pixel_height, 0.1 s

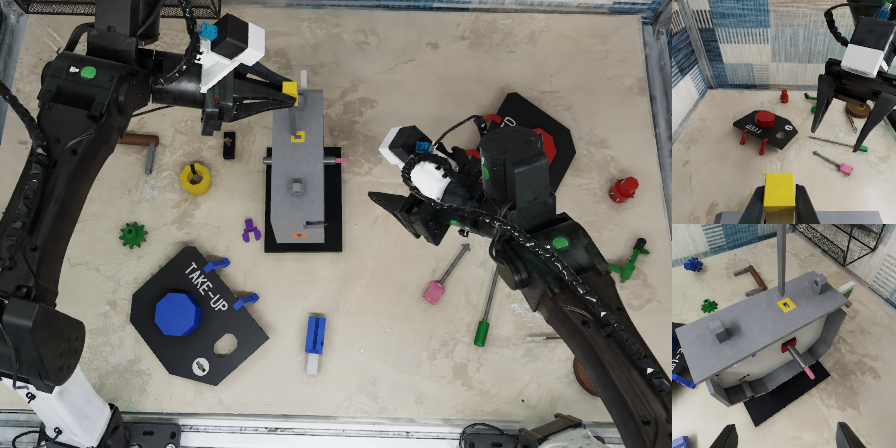R 75 747 295, -72 51 47, 53 -3 85, 57. L -57 665 368, 96 27 2, 1 0 -100, 14. Camera 1002, 1 95 30, 100 -1 0

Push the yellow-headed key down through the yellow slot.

R392179255500500500501 L285095333500503500486
